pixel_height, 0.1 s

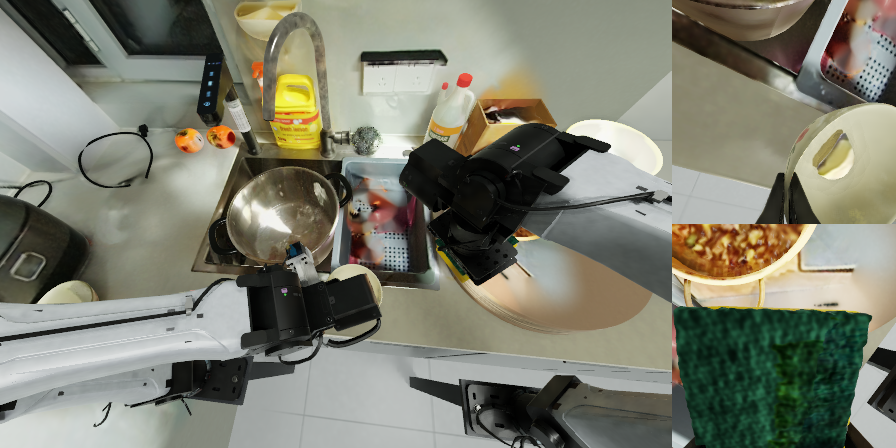R 201 413 169, 31 94 14, 47 -3 -88, 68. L -43 503 106, 11 94 32, 92 -22 33, 5. Camera 578, -5 87 49, 100 5 0

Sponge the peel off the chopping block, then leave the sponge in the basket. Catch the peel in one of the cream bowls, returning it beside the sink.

R448244163499484502487 L307295091501496494495
